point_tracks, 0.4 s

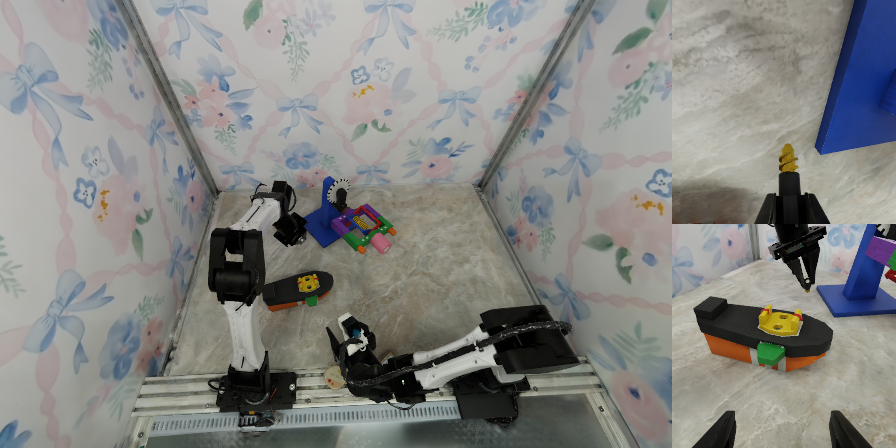R 9 265 724, -50 -49 71, 85 -41 32, 55. L -118 53 947, 30 45 84, 63 -76 18, 16. Camera 859, 1 -62 -78
0: (366.4, 365.1, 0.639)
1: (327.0, 333.6, 0.712)
2: (351.6, 318.3, 0.736)
10: (285.1, 223.6, 0.846)
11: (304.7, 235.5, 0.950)
12: (297.8, 243.6, 0.944)

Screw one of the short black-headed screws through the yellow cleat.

0: (366.3, 365.1, 0.639)
1: (326.8, 333.6, 0.712)
2: (351.8, 318.2, 0.736)
10: (280.8, 229.2, 0.798)
11: (303.3, 246.4, 0.890)
12: (299.9, 251.8, 0.883)
